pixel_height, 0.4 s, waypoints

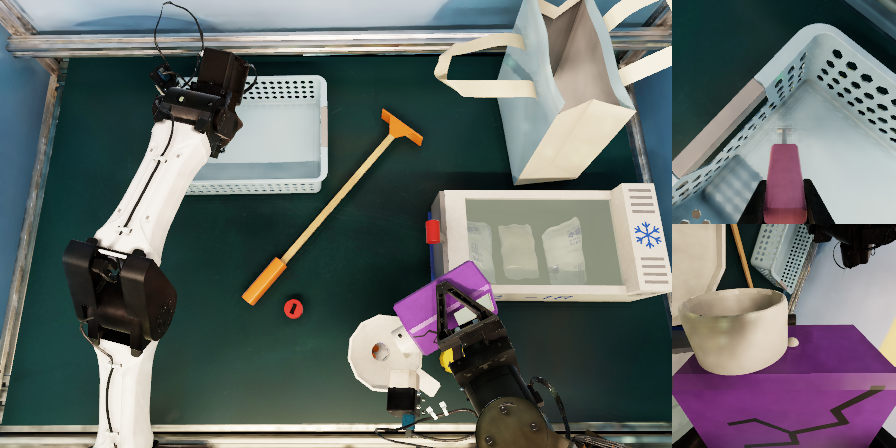R 135 585 69, -29 41 87, -36 -89 30, 80. L -250 771 407, -38 84 38, 72 1 69, 24. Camera 853, -1 96 29, 100 1 0

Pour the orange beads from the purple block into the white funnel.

R454310268500500500459 L200131071502499502476
